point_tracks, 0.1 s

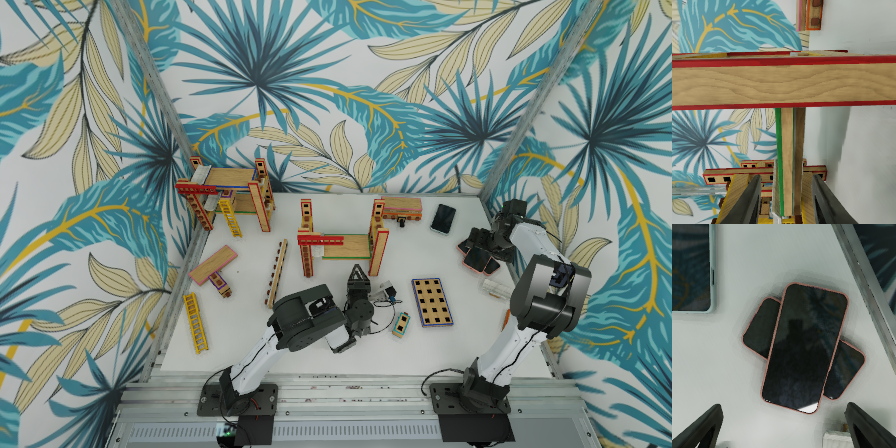R 492 85 969, 5 30 95, 91 39 -17, 92. L 65 150 915, -1 -77 63, -3 63 77, 37. Camera 896, 2 -62 -78
0: (500.0, 240.5, 0.855)
1: (466.0, 242.7, 0.978)
2: (499.2, 256.1, 0.959)
10: (359.0, 307.3, 0.839)
11: (355.9, 275.6, 0.937)
12: (357.4, 266.5, 0.893)

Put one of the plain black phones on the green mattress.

0: (500.9, 233.0, 0.868)
1: (474.6, 233.0, 1.000)
2: (506.9, 250.6, 0.961)
10: (359.3, 307.7, 0.839)
11: (356.3, 276.0, 0.937)
12: (357.9, 266.7, 0.892)
